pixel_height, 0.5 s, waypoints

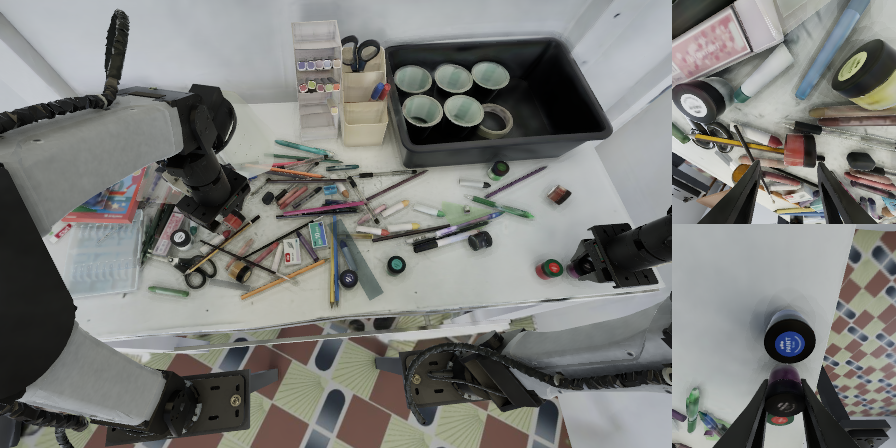R 462 534 148, -1 100 0, 9 0 -100, 32. L -184 520 235, -1 100 -7, 50 6 86, 55. Camera 564, 3 92 40, 100 -3 0

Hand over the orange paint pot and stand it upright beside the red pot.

R577269018500500500493 L233218024507498499501
